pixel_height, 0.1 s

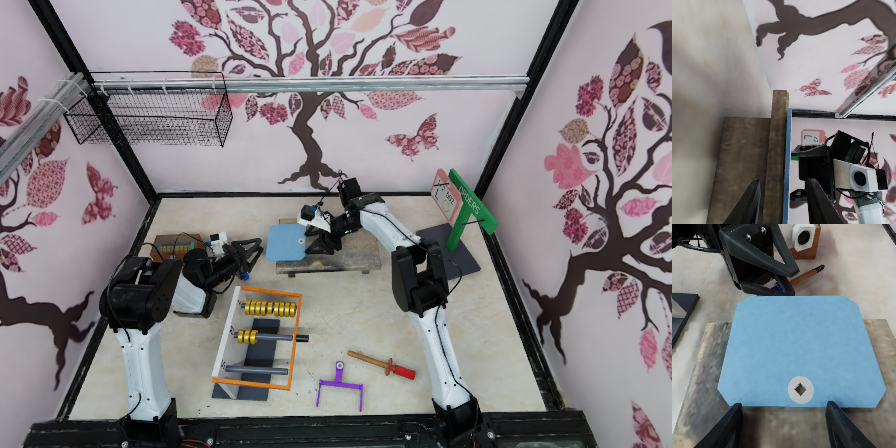R -73 787 592, -81 58 -5, -5 2 100, 60. L -222 800 586, 69 7 72, 5 -100 5, 34. Camera 889, 0 77 64, 100 0 0

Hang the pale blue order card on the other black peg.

R309240120502500500499 L258246089500500500501
